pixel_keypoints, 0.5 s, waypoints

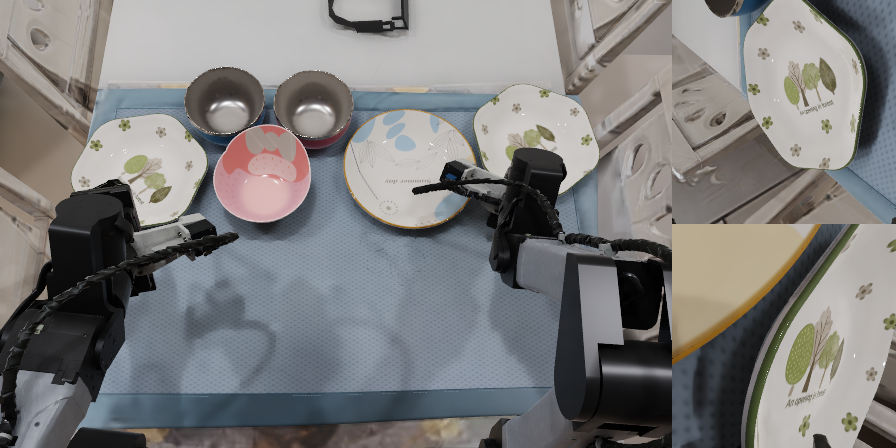R 275 -66 914, 27 -44 86, 26 -83 -50, 26. L -257 -3 746, -16 -45 88, 9 88 46, 93. Camera 850, 3 -38 -92

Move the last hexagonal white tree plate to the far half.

R685520430674517451696435438 L272573500299558501276430499
